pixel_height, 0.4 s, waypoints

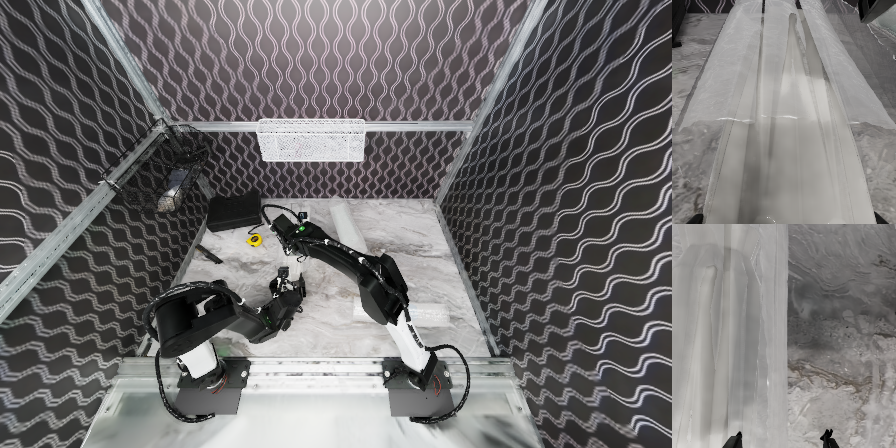R -108 675 438, 0 84 54, 100 -3 5, 38. L -169 751 352, -2 31 95, 100 -1 3, 74. Camera 800, 0 78 63, 100 0 0

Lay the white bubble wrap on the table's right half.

R311251078503501502499 L291277045499500502459
